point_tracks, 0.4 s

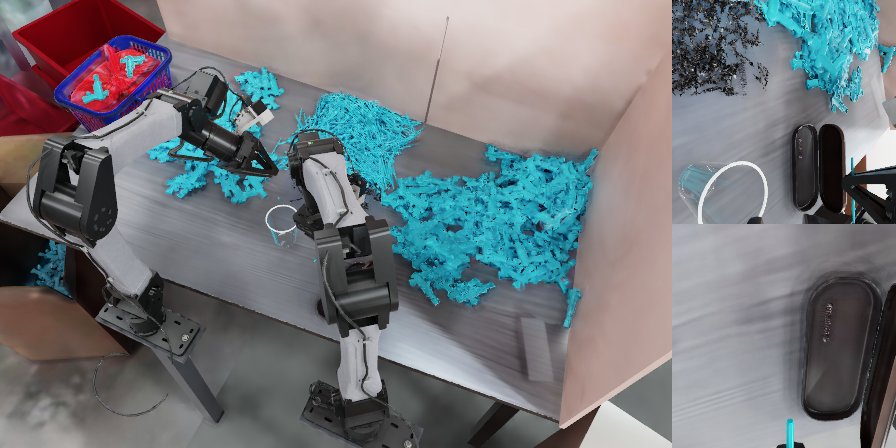R -14 39 1031, 9 58 81, 80 44 -41, 3. L -133 -107 1059, 78 41 48, 53 -3 -85, 20. Camera 1001, 0 -56 -83
0: (322.1, 206.9, 0.933)
1: (324.4, 241.6, 1.035)
2: (333.6, 246.9, 1.026)
10: (216.6, 141.1, 1.001)
11: (274.0, 169.3, 1.042)
12: (265.4, 171.5, 1.075)

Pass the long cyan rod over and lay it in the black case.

0: (315.7, 231.8, 0.972)
1: (329.7, 272.3, 1.057)
2: (337.1, 275.8, 1.045)
10: (214.8, 142.9, 1.002)
11: (272.3, 170.1, 1.046)
12: (263.3, 172.4, 1.079)
